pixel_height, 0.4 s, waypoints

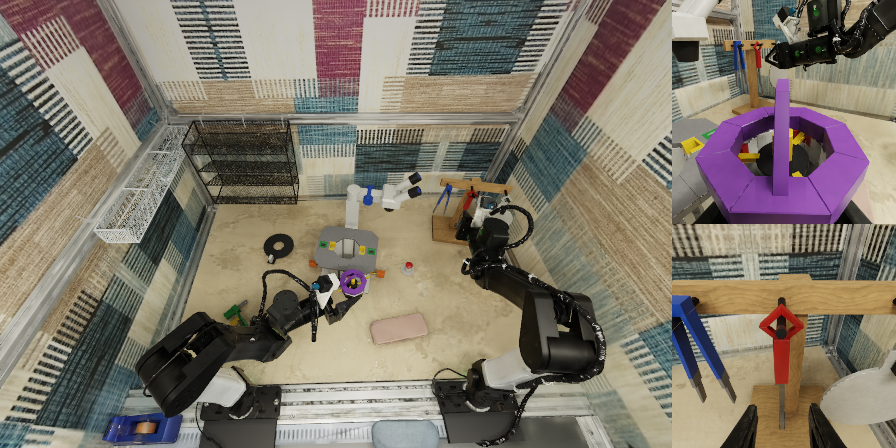R 416 672 579, 18 21 96, 98 0 -19, 34. L 32 696 341, 89 0 45, 45 0 -89, 56. Camera 884, -1 77 63, 100 1 0

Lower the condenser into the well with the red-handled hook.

R468205200500500500501 L350290189500500500494
